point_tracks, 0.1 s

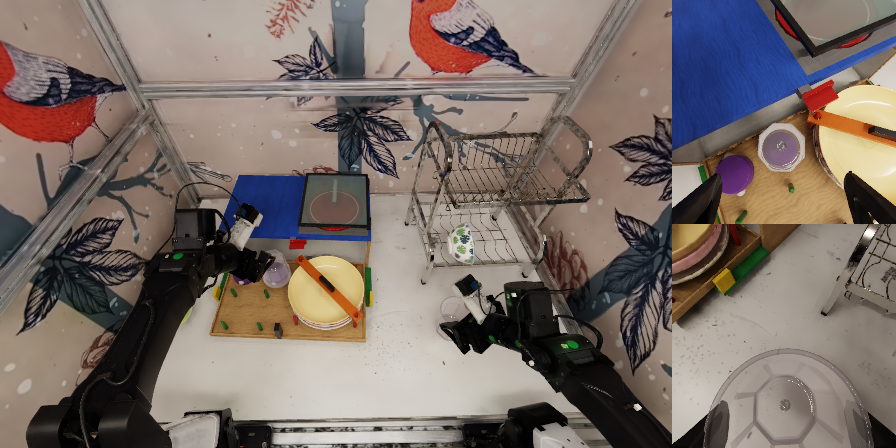R 281 216 695, -39 5 92, 82 -44 37, 79. L -191 66 712, 36 -3 93, 87 38 -32, 87. Camera 797, -1 -64 -77
0: (504.5, 331.5, 0.585)
1: (443.0, 329.6, 0.677)
2: (471.4, 305.6, 0.714)
10: (218.9, 258.9, 0.600)
11: (273.5, 261.5, 0.695)
12: (238.0, 242.8, 0.729)

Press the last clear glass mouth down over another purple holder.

0: (506.2, 328.6, 0.580)
1: (444.9, 323.7, 0.674)
2: (470.6, 302.2, 0.706)
10: (218.9, 258.8, 0.600)
11: (273.6, 261.4, 0.695)
12: (237.9, 242.6, 0.729)
